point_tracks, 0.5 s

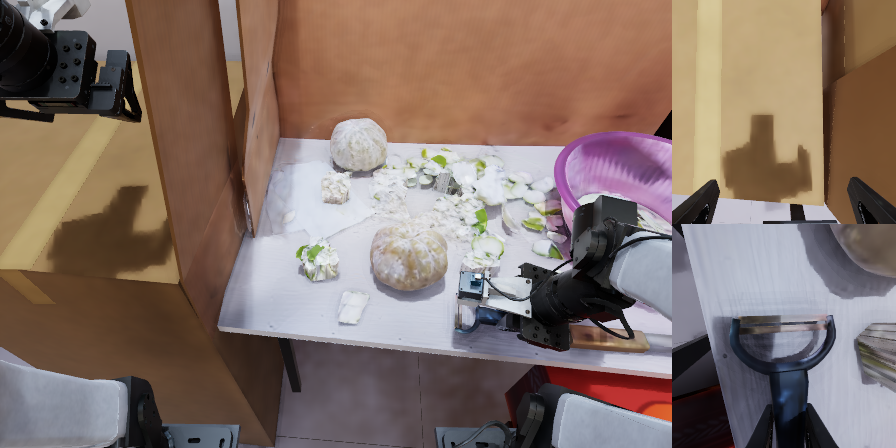R 250 139 580, -21 41 89, 23 -86 45, 24. L -268 -121 423, 0 20 98, 100 2 -1, 95. Camera 568, 0 -64 -76
0: (563.6, 298.4, 0.474)
1: (503.9, 332.4, 0.570)
2: (505.1, 303.9, 0.590)
10: (-6.6, 38.2, 0.306)
11: (141.7, 112.5, 0.423)
12: (36.3, 111.1, 0.424)

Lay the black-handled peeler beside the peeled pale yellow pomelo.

0: (555.9, 303.8, 0.489)
1: (499.2, 340.8, 0.583)
2: (500.5, 302.0, 0.609)
10: (-6.7, 38.2, 0.306)
11: (141.7, 112.6, 0.423)
12: (36.3, 111.2, 0.424)
